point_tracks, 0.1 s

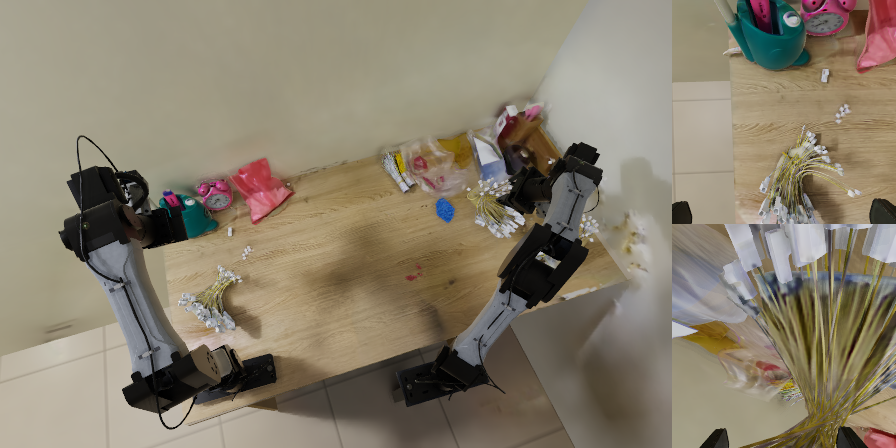R 449 -84 997, -31 -3 95, -52 84 -15, 57. L -363 17 770, -10 4 99, 96 -25 11, 92. Camera 992, 0 -46 -89
0: (543.4, 189.4, 0.883)
1: (512.1, 180.2, 1.003)
2: (498.9, 204.3, 0.991)
10: (133.4, 231.0, 0.650)
11: (186.2, 225.4, 0.776)
12: (130.7, 239.5, 0.763)

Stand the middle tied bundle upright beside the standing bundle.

0: (539.6, 194.5, 0.910)
1: (506.3, 193.7, 1.028)
2: (500.3, 205.0, 1.020)
10: (133.4, 231.0, 0.650)
11: (186.2, 225.4, 0.776)
12: (130.6, 239.5, 0.763)
